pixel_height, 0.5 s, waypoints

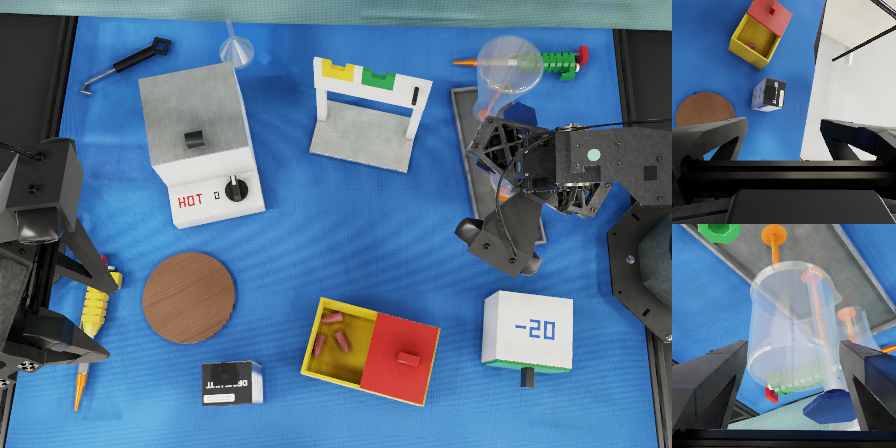R 232 690 268, 10 95 31, -87 -7 49, 49. L -197 524 67, 55 79 -27, 16 -42 -89, 64. Camera 819, 1 96 27, 100 -1 0

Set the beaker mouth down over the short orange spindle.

R523171103498497491458 L102315295500500500501
